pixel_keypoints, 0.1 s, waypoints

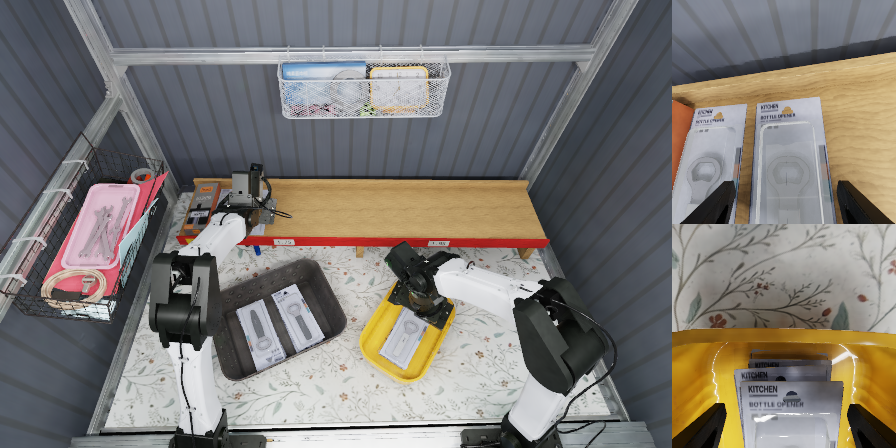R 204 212 922, 13 47 87, 84 42 -35, 86. L -225 -51 1028, -11 -16 98, 98 15 13, 75. Camera 902, -1 -62 -78

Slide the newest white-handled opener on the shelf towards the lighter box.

R588607503563612504604646502 L409483503433479504396471502
